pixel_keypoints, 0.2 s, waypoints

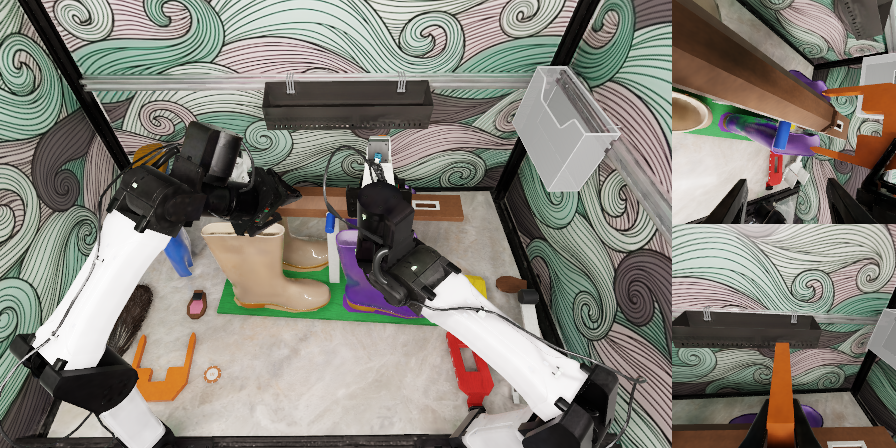R 78 -96 666, 12 -75 65, 99 3 -14, 14. L -89 -32 675, 59 4 81, 65 -62 -44, 57. Camera 888, -1 -64 -77

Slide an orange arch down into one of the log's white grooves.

R538500524533425520544425525 L395464500463452500437493500
